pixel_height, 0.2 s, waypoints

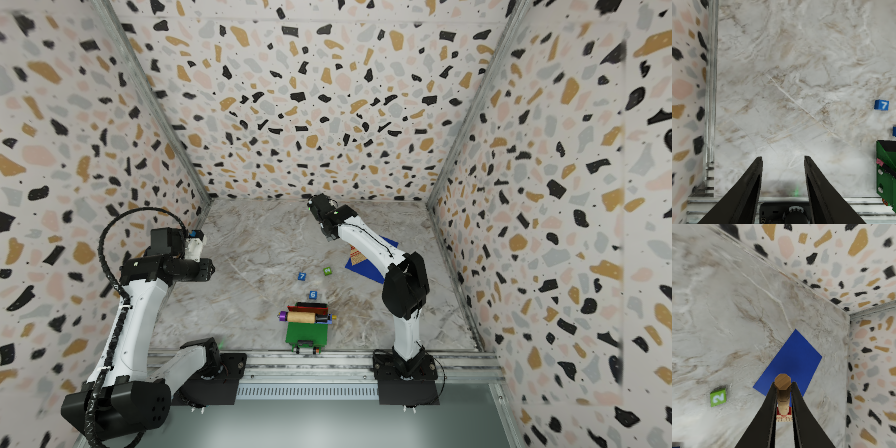R 47 673 552, 23 75 62, 86 -45 22, 14. L -387 674 366, 0 87 48, 100 -1 1, 43. Camera 872, 3 76 64, 100 -4 0

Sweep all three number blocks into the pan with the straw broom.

R330222216519510522486 L206270198500500500501
